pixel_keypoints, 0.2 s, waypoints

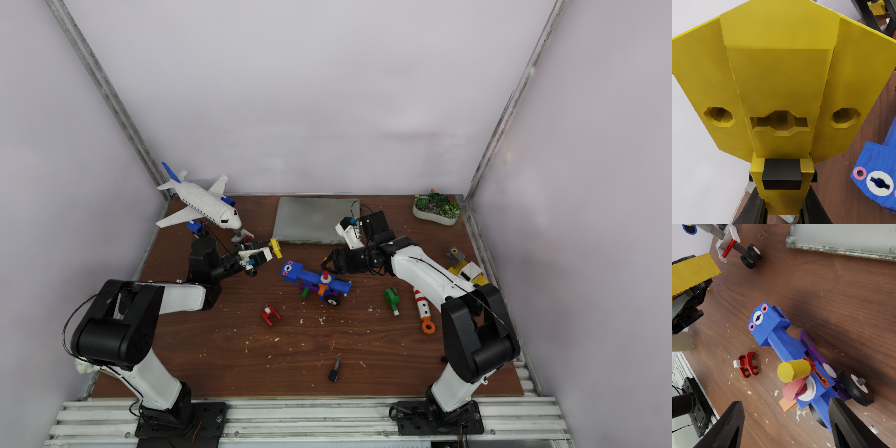R -6 113 873, -71 25 66, 69 6 72, 61. L -183 61 898, 79 -38 48, 35 92 16, 23. Camera 896, 1 -63 -78

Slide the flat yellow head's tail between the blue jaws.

R531558495491577506510567498 L395561500437540499434525501
